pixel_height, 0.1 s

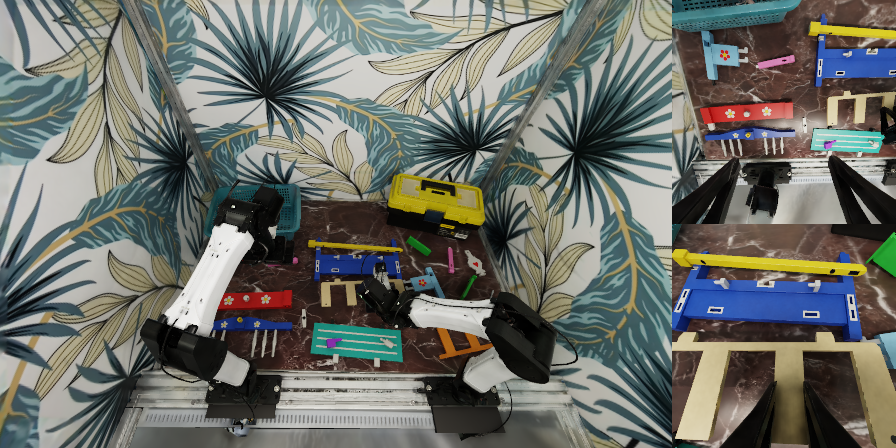R 152 831 382, -3 77 64, 100 -1 6, 29. L -165 632 384, 0 98 19, 100 0 -1, 93. Camera 893, 2 78 63, 100 -2 0

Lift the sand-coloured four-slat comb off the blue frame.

R377276126501500500471 L271260261500500500500
